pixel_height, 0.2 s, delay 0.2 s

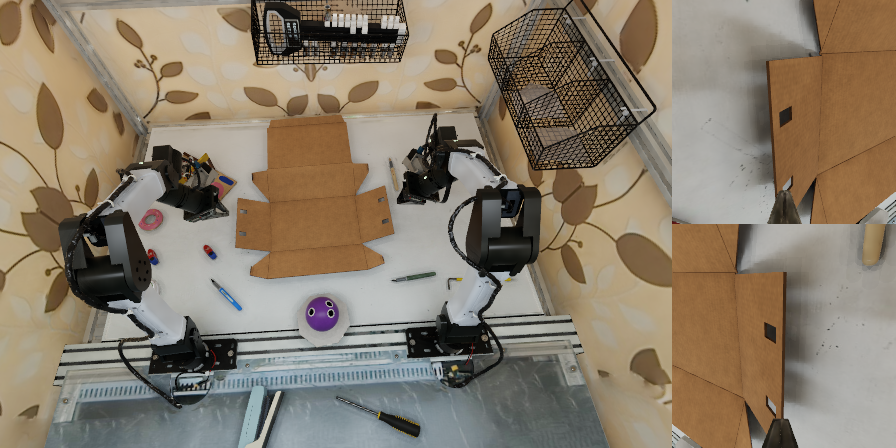R 168 799 506, -51 86 8, 86 50 9, 0. L -301 797 469, 51 85 17, 85 -52 3, 0. Camera 889, -1 88 48, 100 1 0

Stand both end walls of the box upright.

R401206072496500498501 L224220071494499503501
